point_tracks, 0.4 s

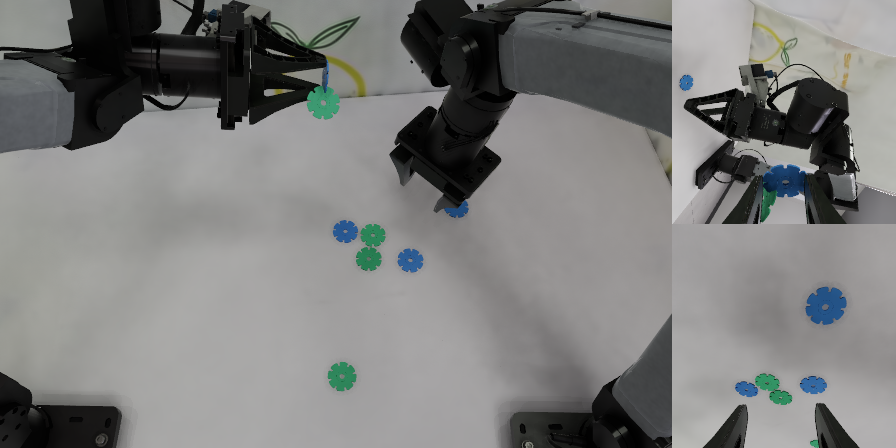R 107 -40 662, -17 48 86, 75 63 -21, 49. L -24 -148 541, 98 2 18, 14 -68 -72, 31. Camera 640, -1 -47 -88
0: (460.5, 128.4, 0.559)
1: (402.5, 173.6, 0.669)
2: (447.3, 208.8, 0.655)
10: (186.9, 66.7, 0.520)
11: (315.0, 51.4, 0.523)
12: (309.3, 96.8, 0.560)

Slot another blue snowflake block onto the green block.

0: (469.4, 133.6, 0.580)
1: (425.2, 178.3, 0.696)
2: (471.4, 208.6, 0.675)
10: (185.1, 58.9, 0.510)
11: (313.6, 41.3, 0.497)
12: (314.0, 79.4, 0.528)
